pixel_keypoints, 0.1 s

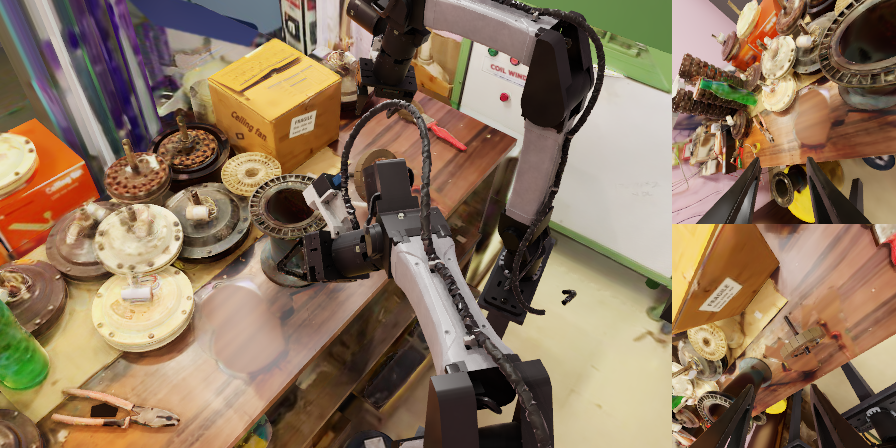R 70 -209 1063, -22 55 80, 97 9 21, 56. L -56 60 816, -78 21 59, 62 6 79, 47. Camera 879, 0 -65 -76

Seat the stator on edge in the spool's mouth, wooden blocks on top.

R550255508514323513553337504 L513548445468573461431586457
